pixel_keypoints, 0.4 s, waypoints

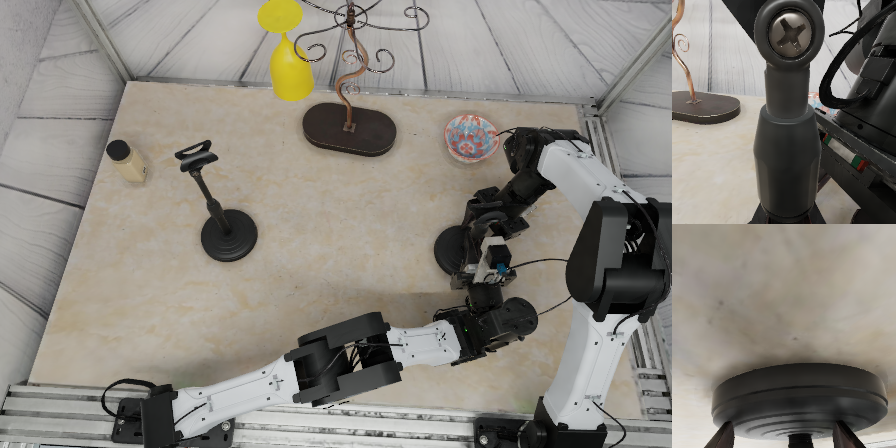R 281 23 868, -38 59 71, 49 78 -39, 56. L 258 27 805, -5 -91 42, 100 -6 -1, 16. Camera 829, 1 -42 -91

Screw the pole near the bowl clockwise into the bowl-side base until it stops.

R675469529629505528651544530 L627618537635531535625528535
